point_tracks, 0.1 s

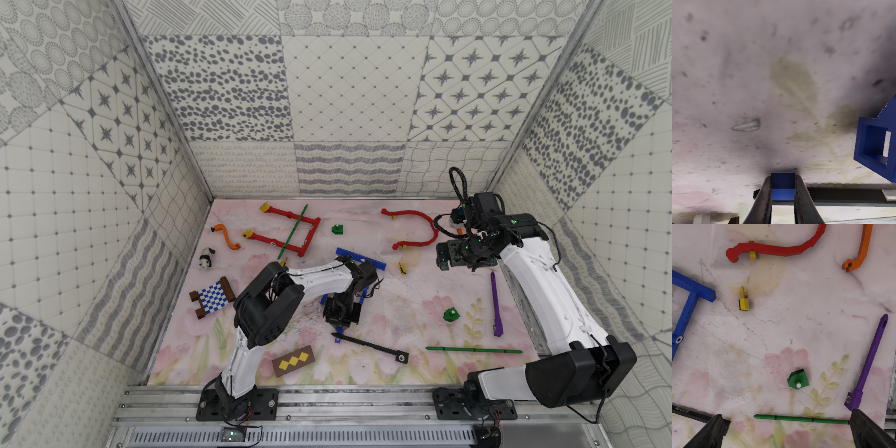R 319 98 766, -2 35 94, 100 -7 5, 88. L 13 310 865, -4 81 59, 97 16 -15, 16. Camera 881, 0 -64 -77
0: (477.4, 248.6, 0.654)
1: (436.0, 262.3, 0.764)
2: (475.4, 259.3, 0.769)
10: (342.7, 301.2, 0.794)
11: (346.3, 328.4, 0.862)
12: (334.6, 325.8, 0.867)

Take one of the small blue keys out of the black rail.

0: (470.6, 258.9, 0.657)
1: (431.5, 275.6, 0.761)
2: (466.6, 267.3, 0.774)
10: (342.7, 301.2, 0.794)
11: (343.7, 327.9, 0.863)
12: (337.2, 326.4, 0.866)
